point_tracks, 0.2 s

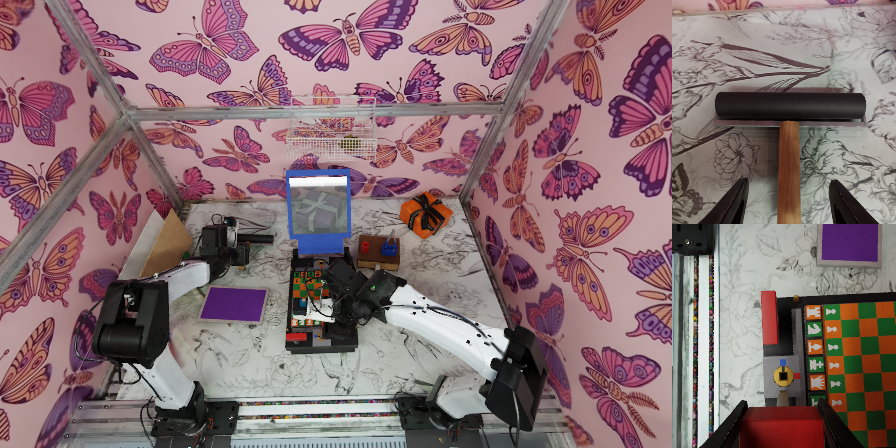R -26 250 722, -47 56 69, 1 -77 63, 47. L -322 85 980, 4 -10 99, 100 3 -3, 57. Camera 888, -1 -63 -78
0: (349.8, 308.5, 0.640)
1: (324.8, 340.2, 0.701)
2: (325.6, 312.8, 0.743)
10: (224.1, 257.6, 0.861)
11: (250.5, 250.1, 0.979)
12: (227.6, 249.3, 0.981)

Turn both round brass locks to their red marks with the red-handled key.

0: (347.2, 306.9, 0.638)
1: (321.0, 336.3, 0.701)
2: (321.5, 313.3, 0.736)
10: (224.0, 257.6, 0.861)
11: (250.4, 250.1, 0.979)
12: (227.6, 249.3, 0.981)
